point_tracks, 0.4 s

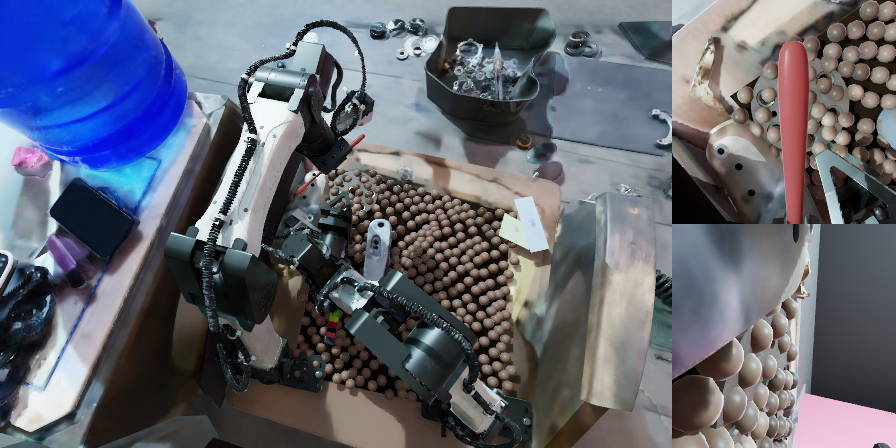R 18 -36 784, 27 -78 57, -3 -60 -80, 77. L -5 -126 669, 28 17 95, 63 71 -31, 10. Camera 776, -10 -32 -94
0: (329.4, 251.7, 0.716)
1: (344.2, 221.1, 0.823)
2: (343.8, 194.1, 0.745)
10: (312.0, 133.0, 0.555)
11: (338.1, 164.0, 0.664)
12: (328.4, 153.9, 0.674)

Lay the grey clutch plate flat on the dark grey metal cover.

0: (329.7, 251.7, 0.715)
1: (344.2, 223.1, 0.829)
2: (343.7, 191.5, 0.738)
10: (312.1, 133.1, 0.555)
11: (336.6, 162.3, 0.666)
12: (330.1, 155.6, 0.672)
